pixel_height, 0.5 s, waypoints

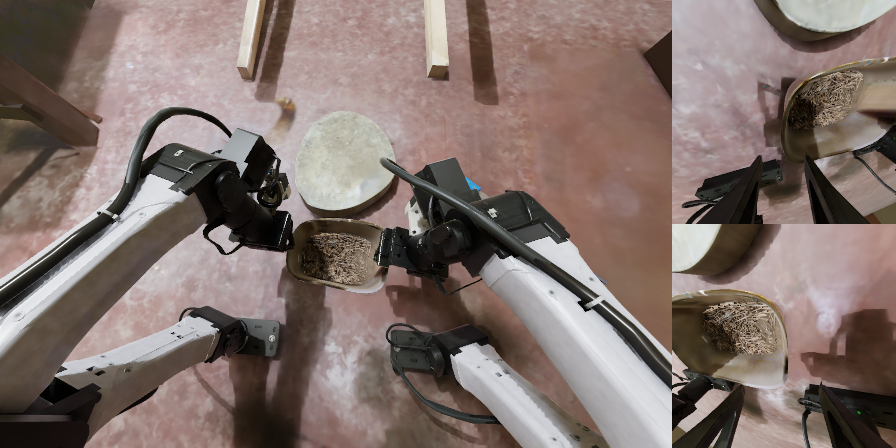R 103 478 84, -27 96 1, 94 26 -19, 73. L -125 480 123, 22 97 -9, 96 -24 -17, 41. Camera 599, -3 95 32, 100 3 0

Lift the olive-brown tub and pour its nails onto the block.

R387264074478493503473 L289247076479506505505
